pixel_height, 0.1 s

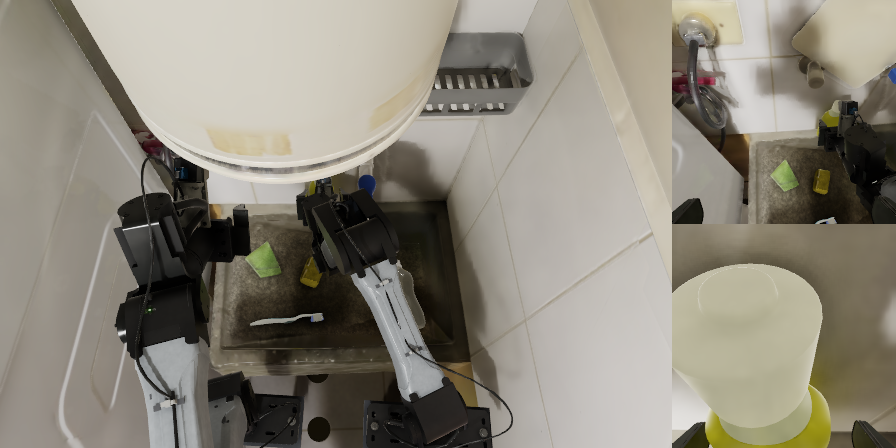R -16 988 568, -3 43 90, 100 -1 4, 81. L -179 619 325, 4 56 83, 100 -1 -5, 92. Camera 1097, 1 90 44, 100 -1 0

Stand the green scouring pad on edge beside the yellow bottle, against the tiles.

R320194122501496500501 L211210478500500500500
